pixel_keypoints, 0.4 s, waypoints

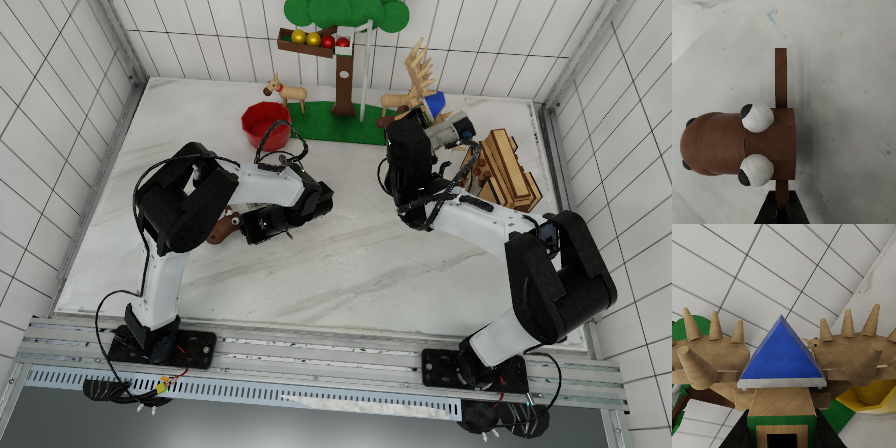R 165 -207 807, 29 -74 60, 49 66 57, 31. L -203 13 921, -66 18 73, 68 -28 68, 7. Camera 847, 1 -48 -88

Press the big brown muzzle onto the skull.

R572402500581338511584350489 L440493502419504510402513494
